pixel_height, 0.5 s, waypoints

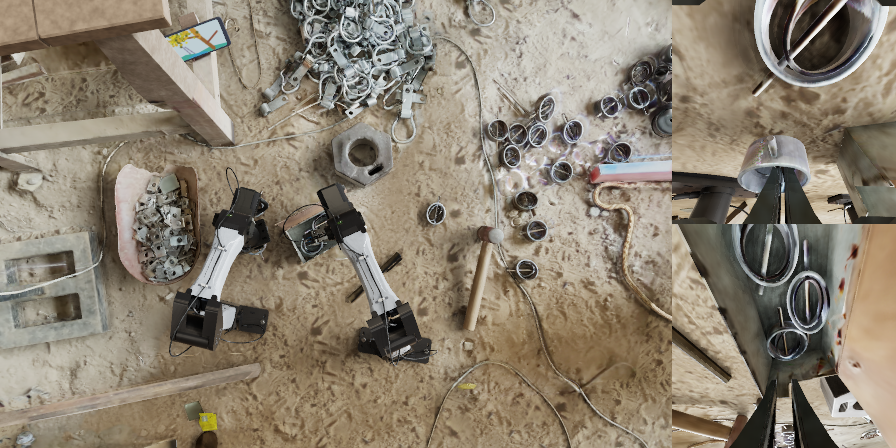R 34 1345 84, 8 99 9, -36 -5 93, 16. L -214 1401 37, 12 98 -16, 94 -6 34, 5. Camera 1444, 0 100 6, 100 0 0

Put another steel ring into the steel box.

R399221118512614516502 L282274122550590503495
